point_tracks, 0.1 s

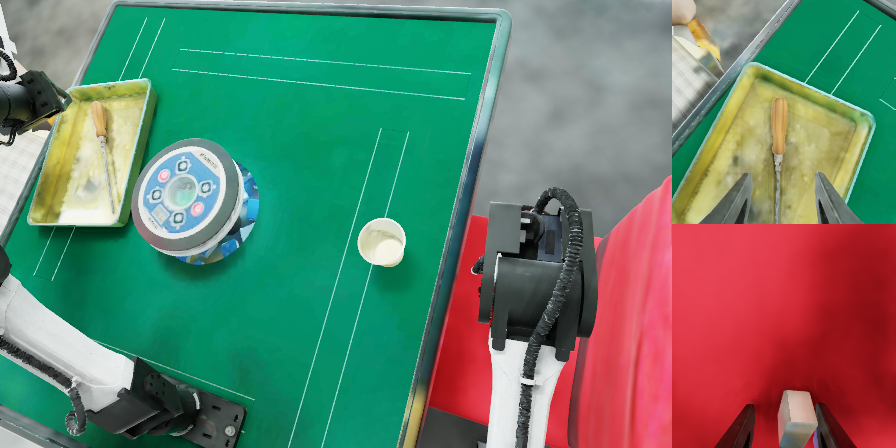R 324 166 874, 30 36 88, 46 75 -47, 42. L -486 -206 805, 5 -24 97, 90 -40 -15, 45. Camera 956, -27 -30 -91
0: (511.6, 298.6, 0.768)
1: (499.0, 299.1, 0.888)
2: (520.1, 327.1, 0.859)
10: (2.1, 103.5, 0.688)
11: (69.3, 95.8, 0.800)
12: (38.5, 112.4, 0.809)

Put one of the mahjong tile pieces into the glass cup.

0: (513.0, 297.5, 0.769)
1: (501.5, 299.2, 0.888)
2: (518.8, 323.0, 0.864)
10: (2.1, 103.5, 0.688)
11: (69.3, 95.8, 0.800)
12: (38.5, 112.3, 0.809)
